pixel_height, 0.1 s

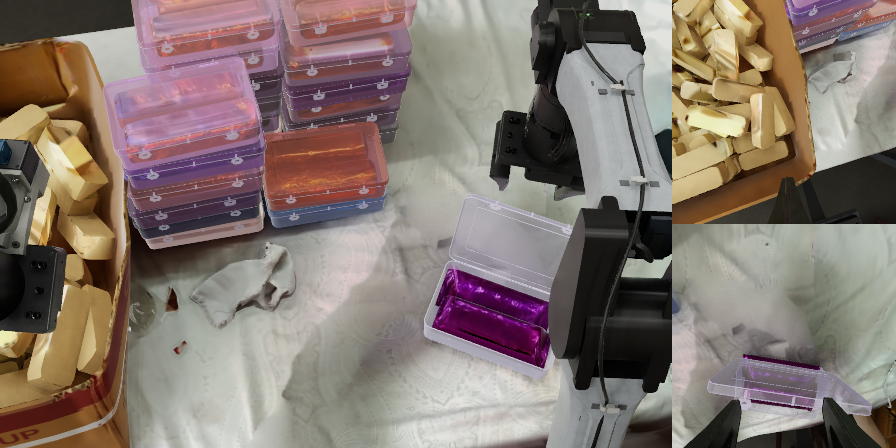R 221 767 538, 0 100 7, 98 1 -20, 60. L -259 631 335, 5 89 45, 100 0 -10, 0. Camera 929, 0 84 54, 100 0 0

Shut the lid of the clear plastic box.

R532198130500521499501 L035288298
